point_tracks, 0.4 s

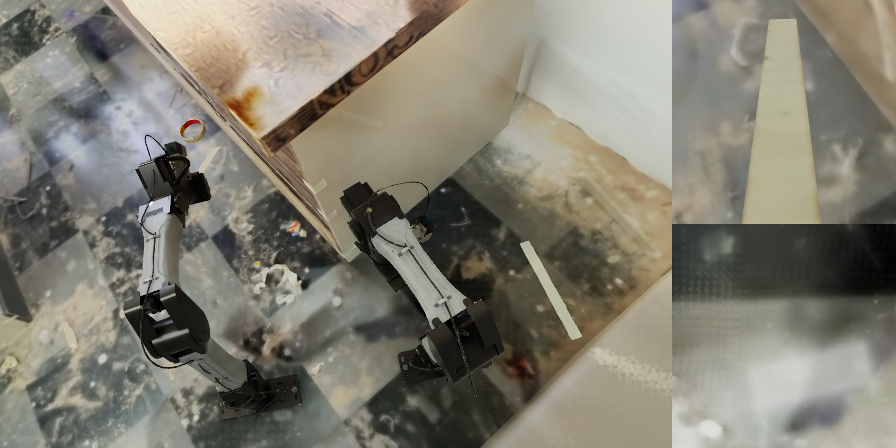R 116 92 981, 20 44 88, 57 68 -46, 91. L -345 -103 1143, 2 -33 94, 97 -22 -9, 24. Camera 1107, -20 -43 -88
0: (384.3, 244.9, 0.876)
1: (374.4, 248.8, 1.007)
2: (407.0, 286.6, 0.956)
10: (180.7, 195.7, 1.030)
11: (205.4, 180.5, 1.141)
12: (188.5, 184.5, 1.145)

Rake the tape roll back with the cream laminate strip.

0: (384.2, 244.9, 0.876)
1: (374.3, 248.7, 1.008)
2: (407.1, 286.7, 0.955)
10: (175.7, 179.0, 1.071)
11: (192.2, 164.3, 1.181)
12: (184.9, 166.5, 1.183)
